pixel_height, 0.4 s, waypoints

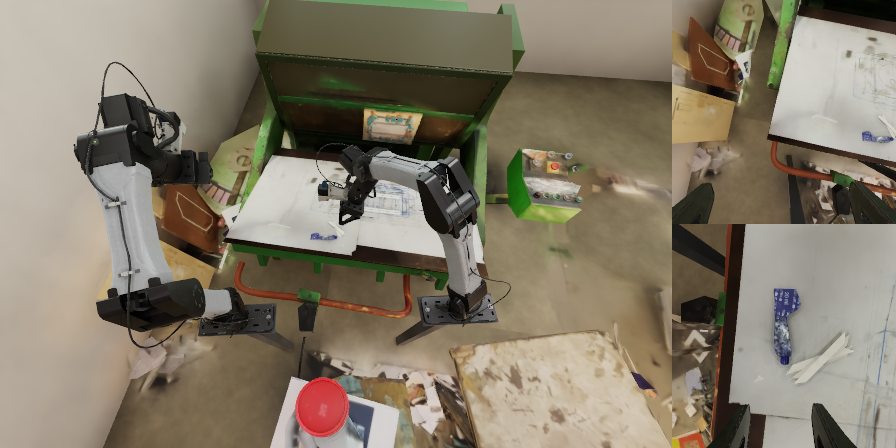R 10 819 446, -42 87 -26, 6 32 95, 41. L -345 542 412, -2 88 48, 100 0 5, 92. Camera 1021, -1 89 46, 100 1 0

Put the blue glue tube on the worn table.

R330232134500500500501 L190174479500500500500
